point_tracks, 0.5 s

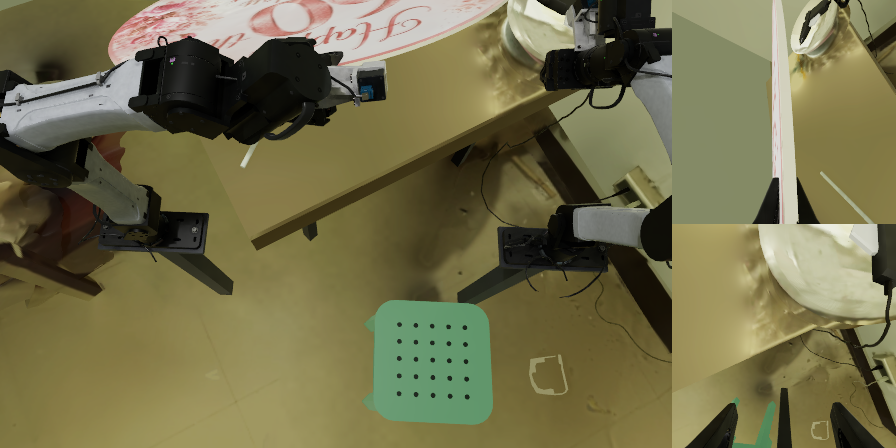R 417 -275 891, -3 -17 98, 100 -5 2, 65. L -1 -215 638, 52 -56 65, 15 81 57, 9. Camera 1187, 0 -30 -95
0: (599.2, 64.5, 0.773)
1: (539.3, 75.5, 0.890)
2: (585.2, 73.3, 0.892)
10: (280.9, 95.5, 0.561)
11: (337.0, 71.3, 0.646)
12: (333.7, 49.6, 0.630)

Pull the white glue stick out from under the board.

0: (599.4, 64.4, 0.773)
1: (539.2, 75.5, 0.890)
2: (585.4, 73.3, 0.892)
10: (281.9, 81.5, 0.548)
11: (337.3, 57.8, 0.634)
12: (335.9, 40.0, 0.621)
